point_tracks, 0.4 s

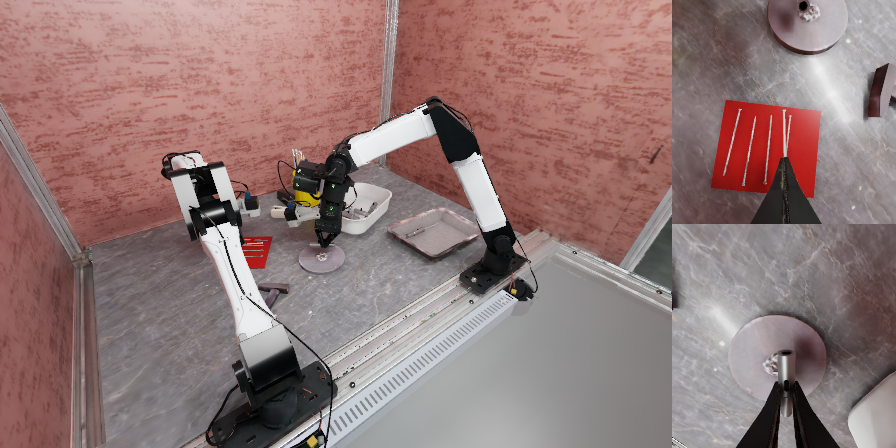R -32 49 852, -18 82 55, 2 -56 83, 15. L -261 46 848, 49 70 52, 15 52 -84, 1. Camera 561, 0 -84 -55
0: (331.6, 204.7, 0.786)
1: (323.9, 246.0, 0.837)
2: (324.5, 238.2, 0.866)
10: (209.1, 208.9, 0.786)
11: (239.8, 243.0, 0.839)
12: (240.6, 238.7, 0.857)

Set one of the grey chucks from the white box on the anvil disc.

0: (331.2, 203.9, 0.782)
1: (322.9, 243.7, 0.839)
2: (323.3, 239.3, 0.855)
10: (208.6, 207.4, 0.784)
11: (239.0, 241.5, 0.839)
12: (239.8, 237.3, 0.856)
